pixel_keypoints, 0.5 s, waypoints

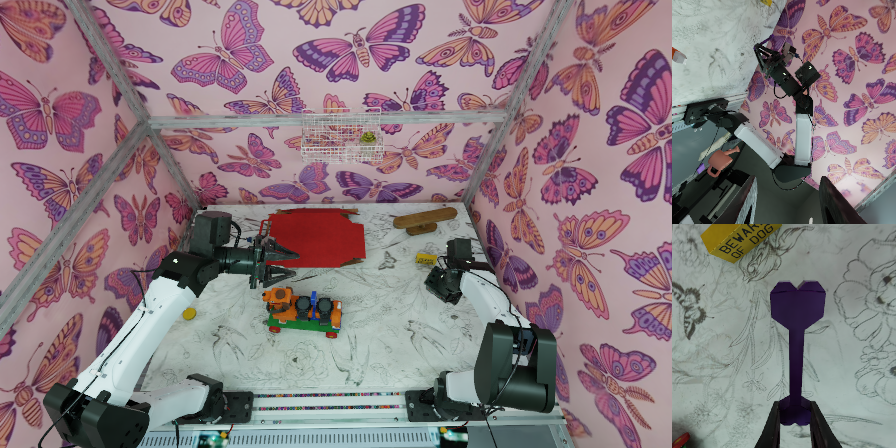R 300 202 882, -7 36 93, 80 58 -16, 21. L -99 93 654, 95 11 29, 21 -91 -35, 45. Camera 906, -1 -63 -77

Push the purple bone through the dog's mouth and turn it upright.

R595583470567572469573572484 L402555500459540498455580502
